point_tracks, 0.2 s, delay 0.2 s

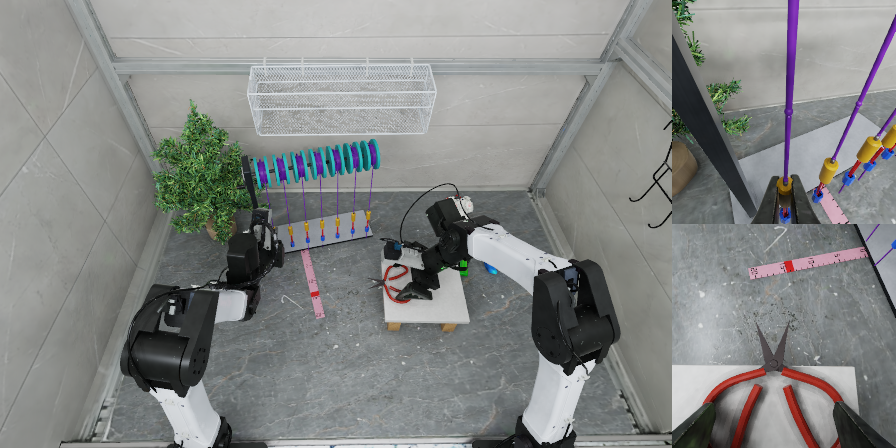R 149 133 915, -62 50 61, 1 -77 64, 84. L -155 20 961, 20 -56 80, 98 16 -13, 11. Camera 895, 0 -64 -77
0: (438.7, 257.9, 0.842)
1: (401.2, 300.1, 0.882)
2: (396.9, 262.1, 0.948)
10: (255.7, 263.1, 0.864)
11: (279.3, 233.0, 0.959)
12: (267.5, 231.0, 0.963)

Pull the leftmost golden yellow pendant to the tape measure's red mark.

0: (438.7, 258.0, 0.842)
1: (401.2, 300.2, 0.882)
2: (396.9, 262.2, 0.948)
10: (271.8, 281.8, 0.845)
11: (296.2, 249.9, 0.938)
12: (285.6, 247.5, 0.942)
